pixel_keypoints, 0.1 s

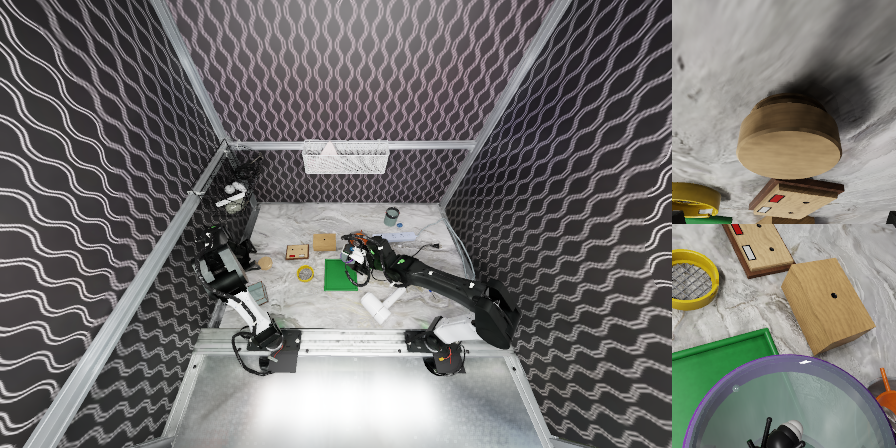R 66 138 817, -62 1 79, 39 -87 32, 64. L -366 161 906, 39 44 81, -41 -70 58, 92. Camera 887, -1 -63 -78

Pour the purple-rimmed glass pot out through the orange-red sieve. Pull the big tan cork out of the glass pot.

R541543523517554523522530518 L400539500419536504423569496
